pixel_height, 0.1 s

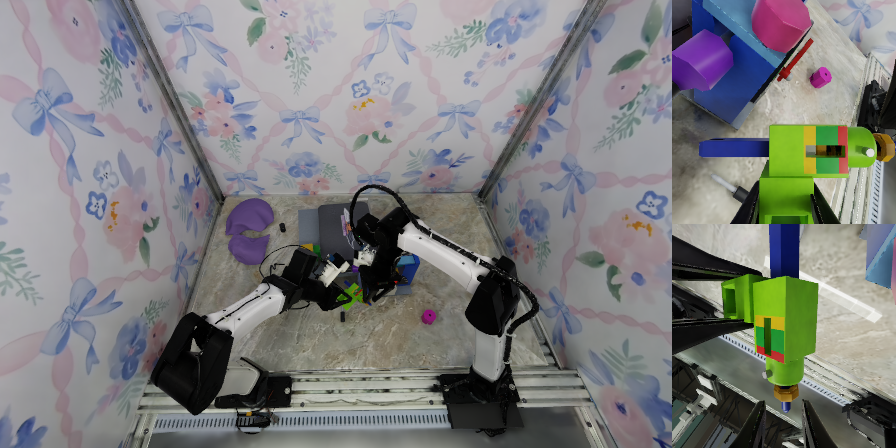R 92 720 314, -26 87 -42, 87 40 29, 27. L 25 773 341, 80 59 10, 46 -51 -73, 30. Camera 900, 0 78 62, 100 0 0

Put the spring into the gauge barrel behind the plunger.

R372296187509500508499 L345296127500500500486
